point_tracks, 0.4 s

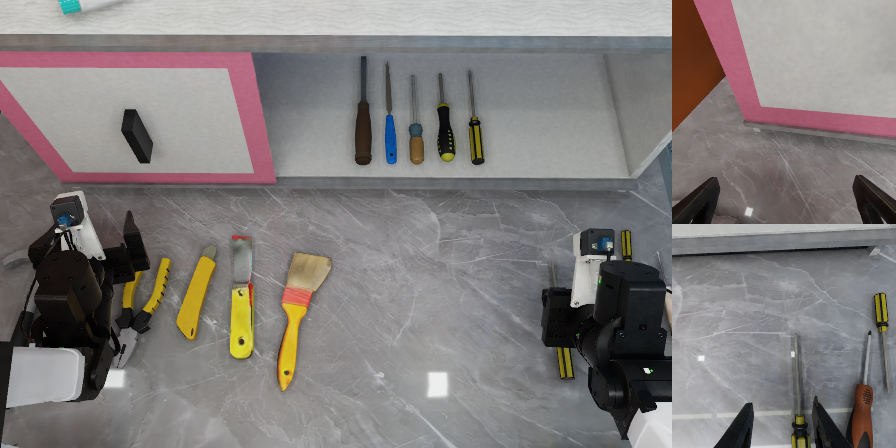R 305 98 830, 3 -26 97, 100 5 -2, 43. L -342 2 876, -21 -69 69, 98 -15 15, 96. Camera 879, -1 -42 -91
0: (597.9, 335.9, 0.714)
1: (540.6, 295.9, 0.831)
2: (587.6, 298.4, 0.830)
10: (88.6, 290.2, 0.793)
11: (136.0, 219.1, 0.884)
12: (51.4, 231.6, 0.868)

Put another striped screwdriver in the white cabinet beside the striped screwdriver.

0: (610.1, 376.4, 0.716)
1: (547.5, 337.3, 0.834)
2: (598.4, 338.6, 0.833)
10: (88.5, 290.1, 0.793)
11: (135.9, 219.0, 0.884)
12: (51.3, 231.4, 0.867)
